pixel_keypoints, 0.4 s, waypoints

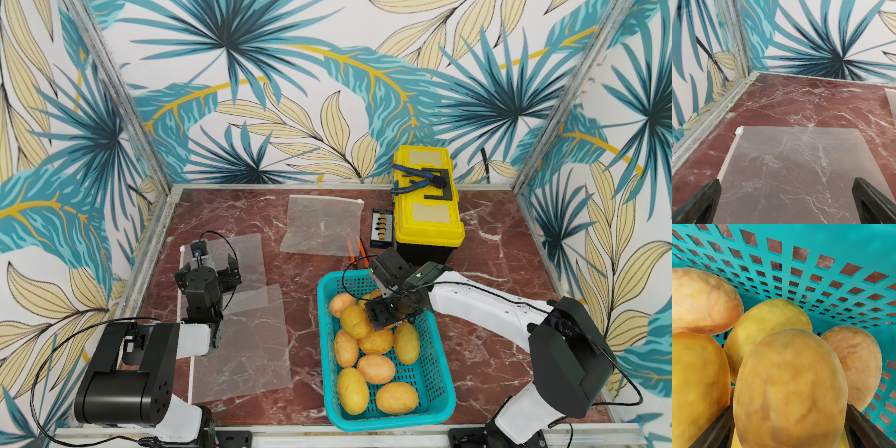R 120 215 884, -17 43 89, 92 -27 30, 74. L -314 95 921, -27 -53 81, 96 -19 19, 93. Camera 895, 2 -63 -78

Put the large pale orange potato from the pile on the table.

R566615502541638509560627495 L374606500
